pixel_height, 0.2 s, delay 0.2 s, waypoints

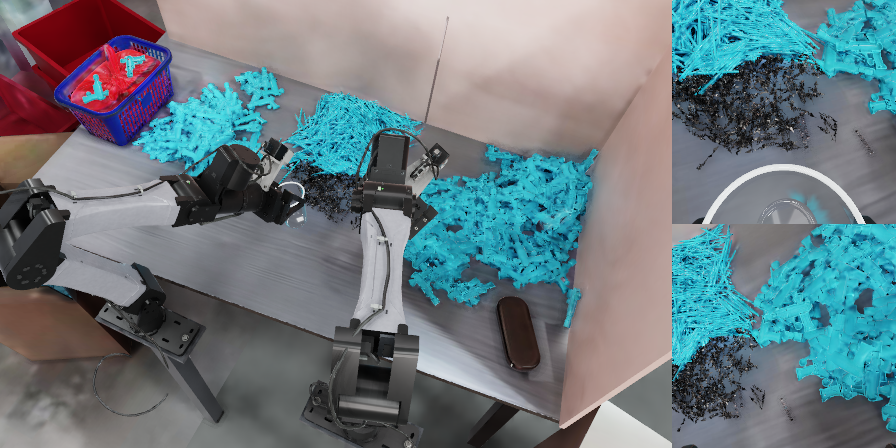R 120 771 582, 28 75 60, 69 28 -67, 88. L -97 855 651, 62 60 50, 72 -17 -68, 67. Camera 1001, 0 83 56, 100 0 0

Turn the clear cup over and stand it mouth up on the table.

R414206231471490481499 L284214093510504517499
